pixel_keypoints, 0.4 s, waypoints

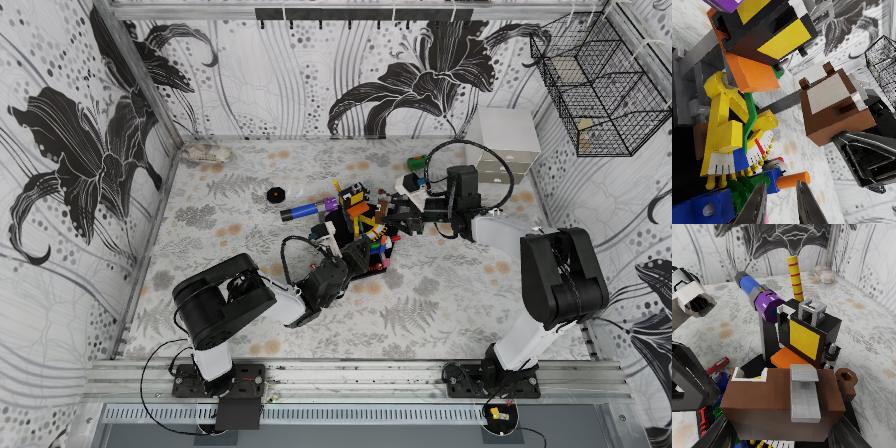R 129 -35 894, -92 -3 39, 26 -80 53, 60. L 67 47 893, 55 -58 60, 53 -32 -79, 19. Camera 903, -1 -52 -86

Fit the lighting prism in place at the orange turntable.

R600476502548483510551464484 L503572495536519483526526492
